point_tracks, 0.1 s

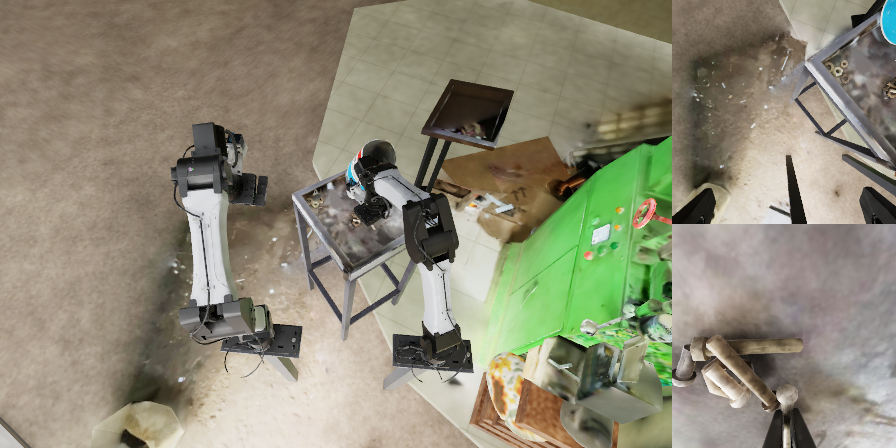R 108 -8 1124, -2 48 88, 81 -51 29, 6. L -218 -74 832, 5 4 100, 100 8 -5, 95. Camera 988, 1 -50 -87
0: (374.4, 201.3, 1.018)
1: (366.9, 223.5, 1.120)
2: (373.4, 219.3, 1.127)
10: (224.8, 184.8, 0.712)
11: (267.3, 194.1, 0.829)
12: (219.3, 190.6, 0.835)

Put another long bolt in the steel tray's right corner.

0: (375.9, 198.6, 0.975)
1: (368.8, 222.3, 1.076)
2: (374.5, 218.8, 1.082)
